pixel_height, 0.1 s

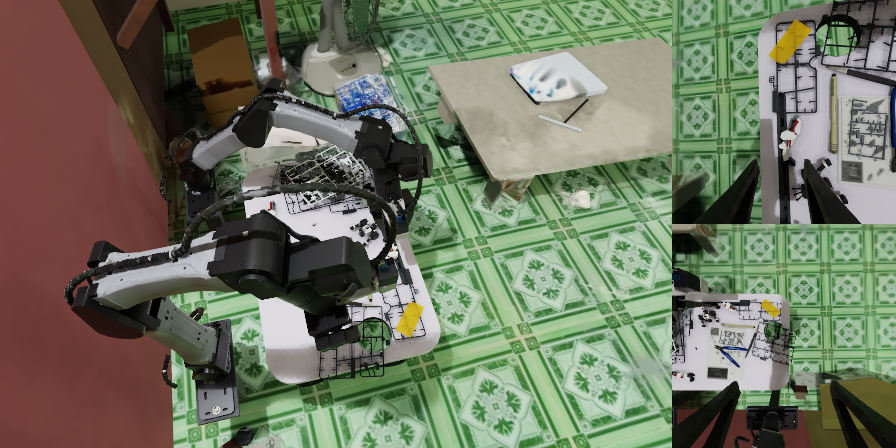R 19 659 254, 44 89 10, 23 0 -97, 93. L 139 869 527, 20 87 -45, -97 13 -18, 47. Camera 1223, 0 85 53, 100 0 0

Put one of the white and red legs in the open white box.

L392240337499509505499
